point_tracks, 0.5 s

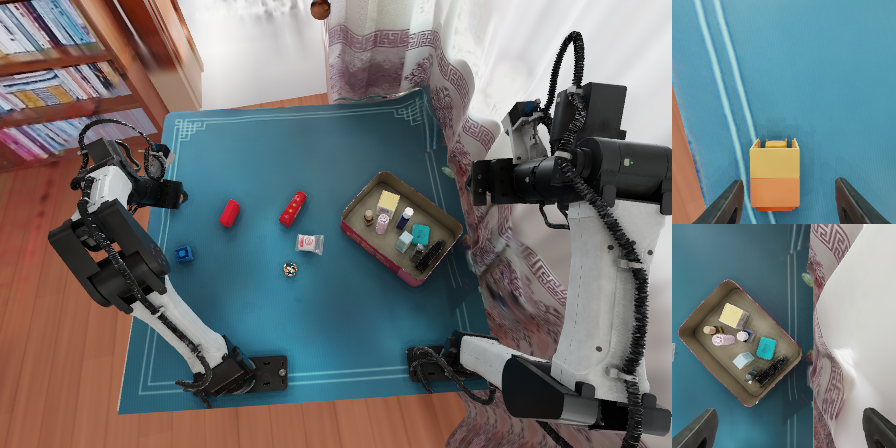R 274 -68 581, -5 -7 100, 100 -5 5, 94. L -420 -74 881, 10 1 99, 99 13 -10, 61. Camera 816, -1 -39 -92
0: (544.3, 179.2, 0.461)
1: (464.9, 185.2, 0.578)
2: (530.4, 182.1, 0.583)
10: (141.6, 190.1, 0.761)
11: (187.4, 197.3, 0.877)
12: (157.9, 193.4, 0.885)

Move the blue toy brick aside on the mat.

0: (544.3, 179.2, 0.461)
1: (464.8, 185.2, 0.578)
2: (530.4, 182.1, 0.583)
10: (141.6, 220.1, 0.695)
11: (186.8, 218.0, 0.815)
12: (152.3, 220.6, 0.814)
